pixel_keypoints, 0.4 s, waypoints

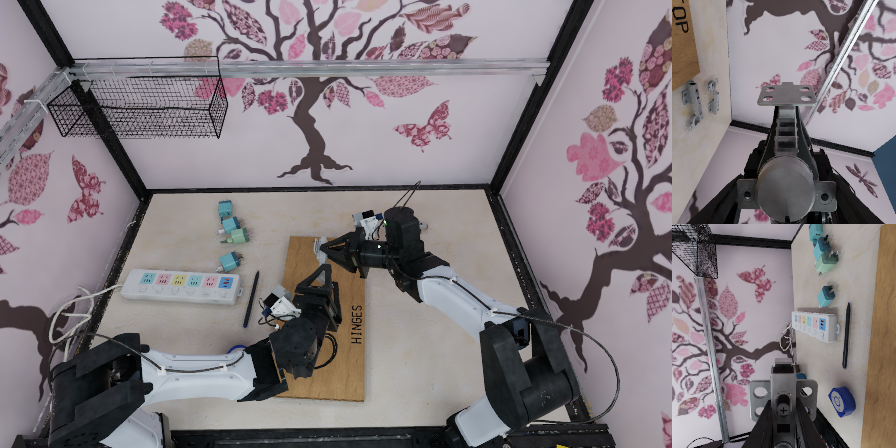R -21 57 807, -92 -5 40, 27 65 71, 16. L -14 111 754, 28 -73 62, -24 -68 -69, 62. Camera 883, -1 -63 -77

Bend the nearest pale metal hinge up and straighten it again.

R535520541480536506483545492 L452653524490576508495594472
